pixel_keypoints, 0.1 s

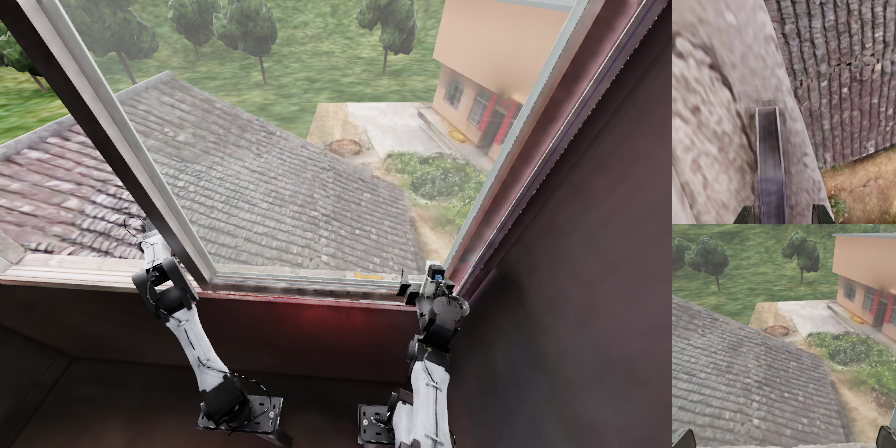R 241 137 718, 7 -67 74, 100 5 -5, 92. L -614 154 985, -26 44 86, 37 -78 51, 30. Camera 841, 0 -70 -71

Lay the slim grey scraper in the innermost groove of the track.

R593624497564564495604568496 L336547508349557504342569509
